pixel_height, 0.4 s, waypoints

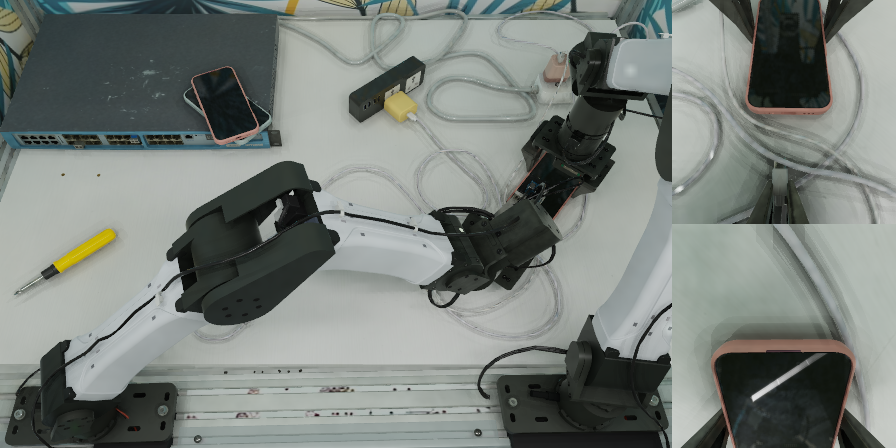R 349 700 500, 2 100 3, 77 1 -64, 74. L 245 698 384, 45 69 57, 77 1 -63, 9. Camera 714, 0 86 51, 100 1 0

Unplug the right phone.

R558174016501499497489 L503243016498501501491
